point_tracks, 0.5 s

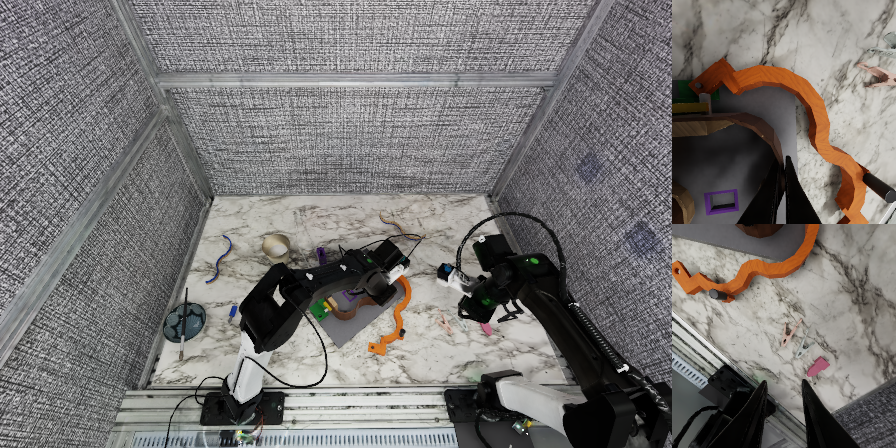R 329 216 761, -13 54 83, 64 -59 48, 33. L 143 210 894, 37 48 80, 59 55 -60, 5. Camera 880, 0 -64 -77
0: (492.3, 292.4, 0.661)
1: (461.2, 316.9, 0.748)
2: (470.3, 301.5, 0.774)
10: (373.2, 281.5, 0.798)
11: (386.9, 297.5, 0.886)
12: (381.1, 291.6, 0.901)

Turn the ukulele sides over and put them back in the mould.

0: (492.3, 292.4, 0.661)
1: (461.2, 317.0, 0.748)
2: (470.5, 301.4, 0.774)
10: (373.0, 280.7, 0.799)
11: (389.0, 299.1, 0.882)
12: (378.4, 288.5, 0.909)
